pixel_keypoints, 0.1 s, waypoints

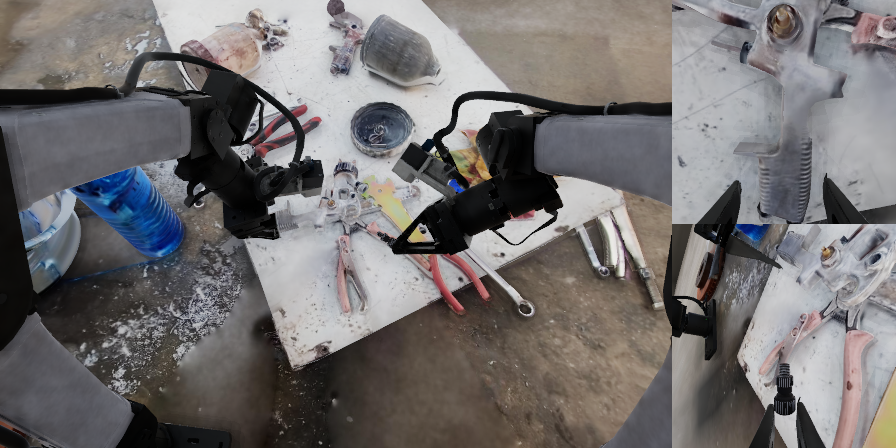R 92 29 545, -79 42 44, 38 -22 90, 14. L -103 -10 617, 30 41 86, 18 86 -48, 56. Camera 562, -5 -46 -88

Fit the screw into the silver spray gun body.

R648475501563535512567529489 L397439513439529509434465513
